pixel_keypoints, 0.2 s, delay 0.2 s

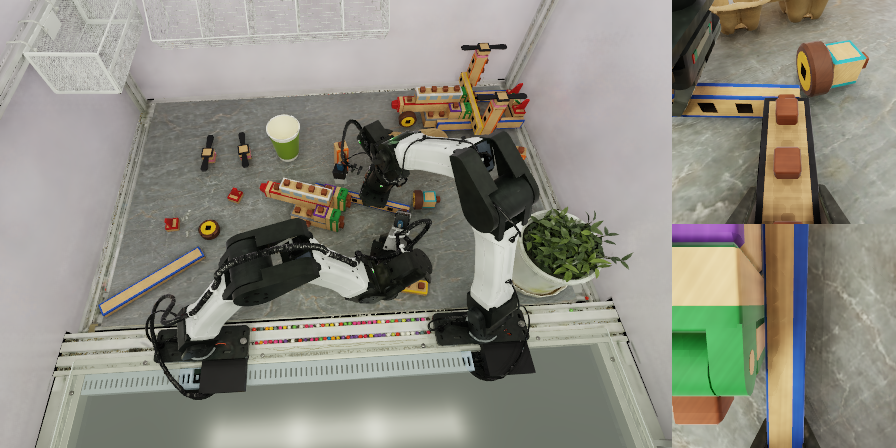R 82 -63 966, -23 38 90, 29 -85 44, 16. L 151 30 897, 28 -55 79, 96 23 -18, 31. Camera 844, -2 -47 -88

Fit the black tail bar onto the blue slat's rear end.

R547431500530469503532460496 L552569511563524515554521508
